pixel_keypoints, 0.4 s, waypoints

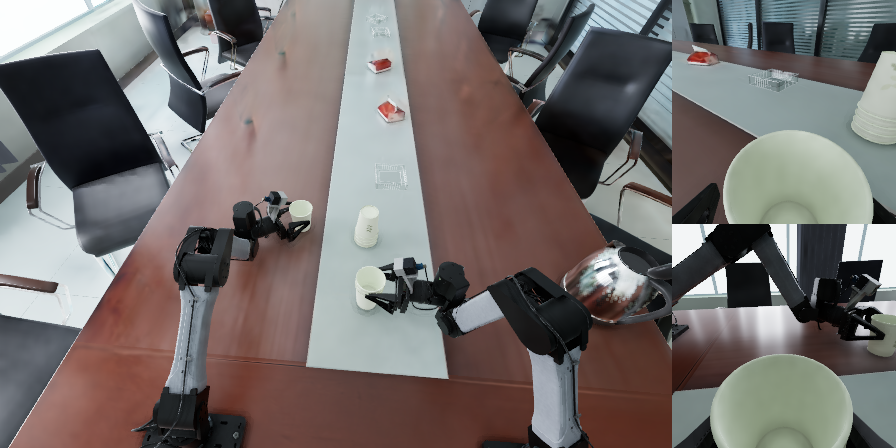R 90 151 808, -99 -13 11, 17 -72 67, 70. L -118 -32 1032, 86 -34 39, 52 64 -57, 94. Camera 810, 2 -66 -75

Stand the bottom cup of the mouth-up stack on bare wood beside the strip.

R583603512533614515536572508 L416494439463494434446457445
